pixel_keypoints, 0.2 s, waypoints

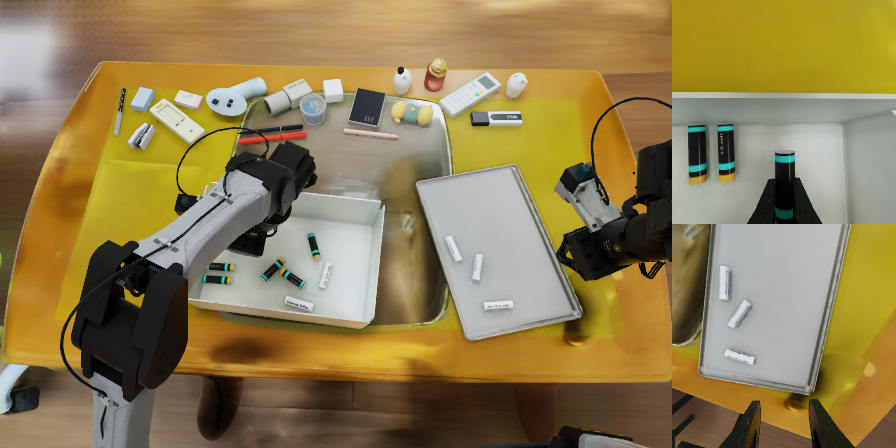R 351 41 706, -12 17 98, 92 -35 18, 35. L -179 16 839, -47 22 85, 14 -94 32, 13. Camera 818, 0 -44 -90

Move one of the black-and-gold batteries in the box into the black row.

R795525500719553499753531501 L417503525394525515392540519
